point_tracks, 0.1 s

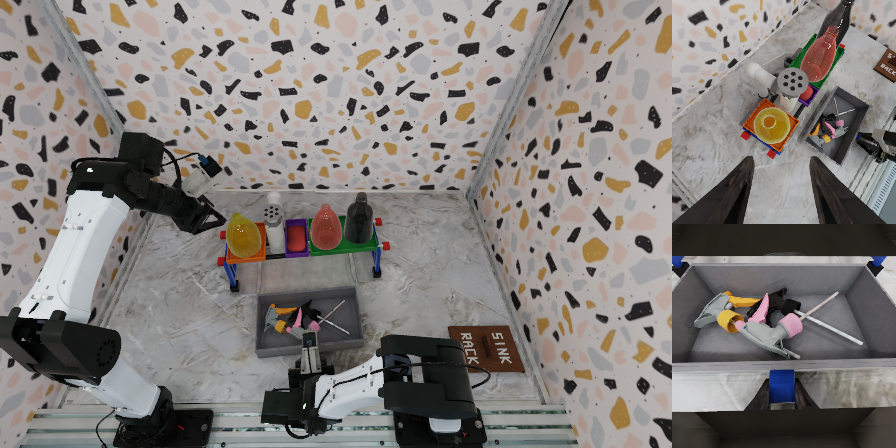R -60 331 818, -9 -22 97, 99 -8 7, 24. L -269 -23 731, 49 19 85, 65 57 -50, 54. Camera 873, 1 -64 -77
0: (312.5, 392.6, 0.702)
1: (302.6, 358.8, 0.817)
2: (320.4, 356.9, 0.820)
10: (163.8, 200.1, 0.628)
11: (222.4, 223.4, 0.712)
12: (206.7, 204.7, 0.749)

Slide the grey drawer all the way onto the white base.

0: (313.0, 386.7, 0.703)
1: (307.4, 353.0, 0.818)
2: (315.5, 352.0, 0.820)
